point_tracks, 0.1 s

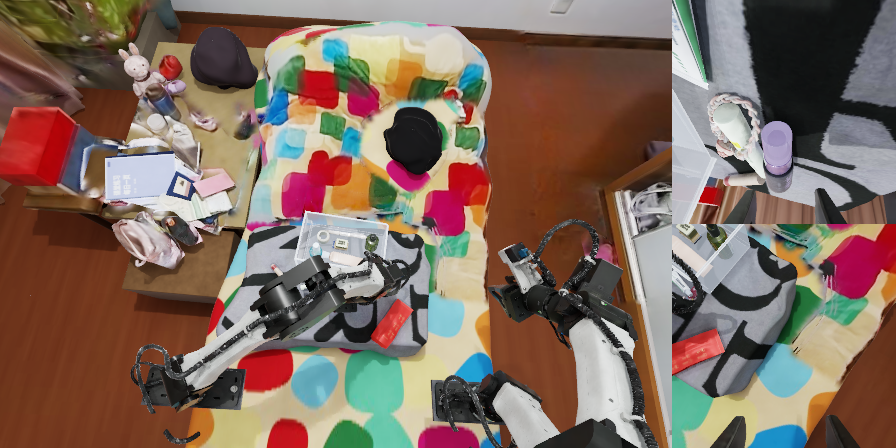R 365 135 770, -28 -12 95, 89 -41 21, 45. L -17 194 970, -49 22 84, 2 97 -25, 34. Camera 1016, 1 -41 -91
0: (548.2, 303.4, 0.655)
1: (489.8, 291.8, 0.763)
2: (513.0, 278.8, 0.777)
10: (352.6, 291.2, 0.868)
11: (329.9, 303.8, 0.963)
12: (329.7, 283.9, 0.976)

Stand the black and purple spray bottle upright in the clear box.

0: (548.5, 303.3, 0.655)
1: (490.0, 291.0, 0.763)
2: (513.6, 277.7, 0.776)
10: (352.3, 291.3, 0.868)
11: (329.7, 303.8, 0.963)
12: (329.4, 284.3, 0.976)
